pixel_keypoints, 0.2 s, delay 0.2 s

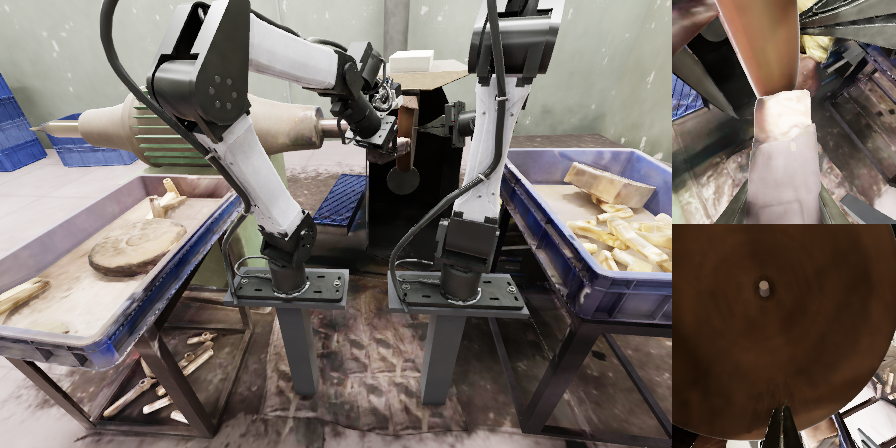R 218 -234 772, -80 -5 60, 9 98 20, 0. L 113 -171 719, 52 32 79, 73 32 -61, 41. Camera 762, -6 -84 -54

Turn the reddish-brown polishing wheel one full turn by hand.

R639348501588353503588366503 L525330491554374510546372476
